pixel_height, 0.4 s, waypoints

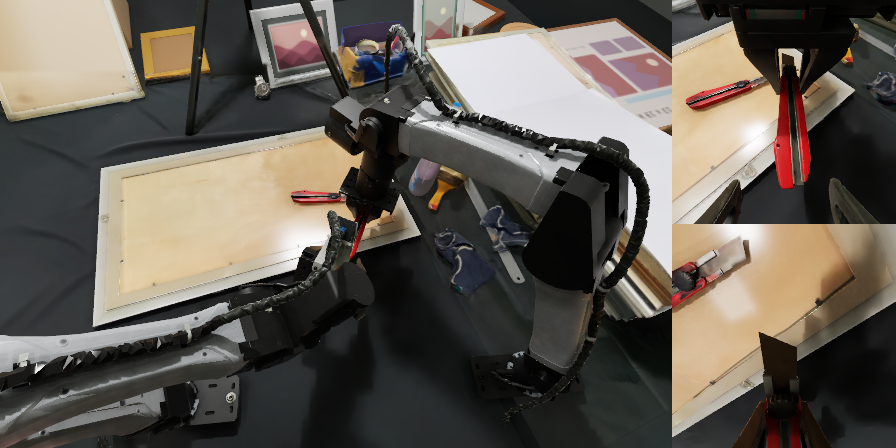R 78 525 309, -5 100 -6, 92 3 -38, 24. L 30 509 211, 31 57 76, 92 1 -38, 63. Camera 635, 4 88 48, 100 -5 0

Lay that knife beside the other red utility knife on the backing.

R363218099499502498476 L343258122498503501499
